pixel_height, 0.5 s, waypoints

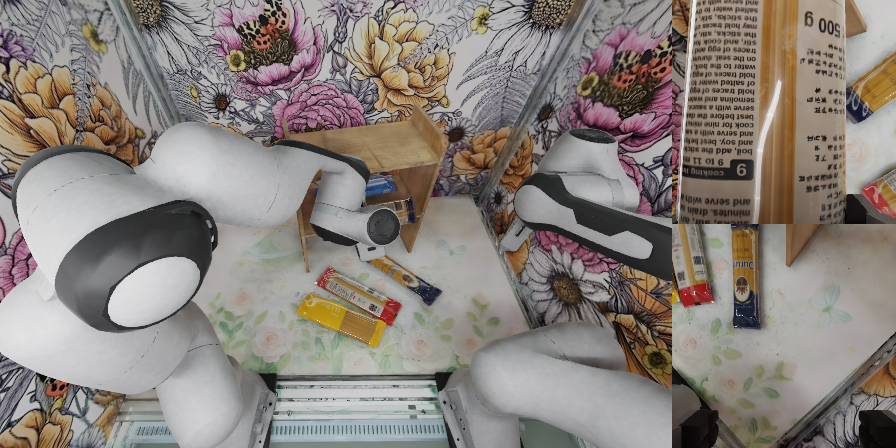R 449 562 444, 0 100 0, 67 0 74, 78. L 58 623 530, -12 74 66, 21 67 -71, 57. Camera 881, 0 76 65, 100 0 0

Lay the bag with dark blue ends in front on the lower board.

R514234319500500500499 L353217257500500500489
